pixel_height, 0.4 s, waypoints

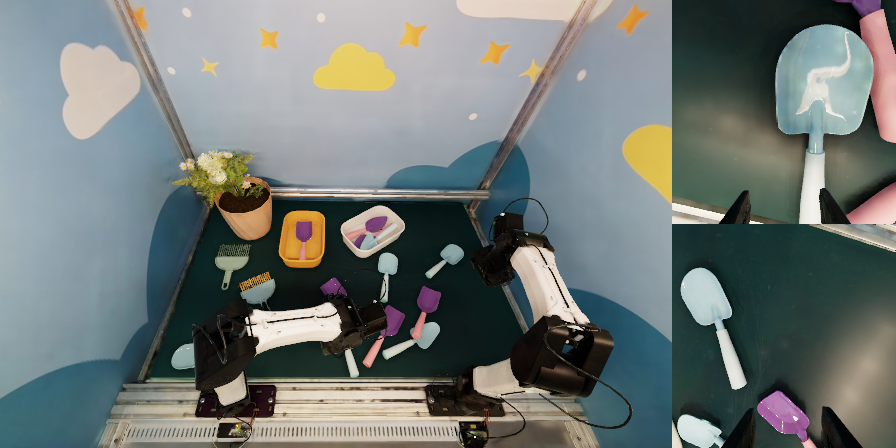R 464 704 422, 14 96 25, 37 19 -91, 44. L 30 805 253, -5 98 18, 95 -1 30, 43. Camera 872, 2 76 65, 100 -3 0

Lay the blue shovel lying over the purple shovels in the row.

R491287151492499507500 L347347058501499502501
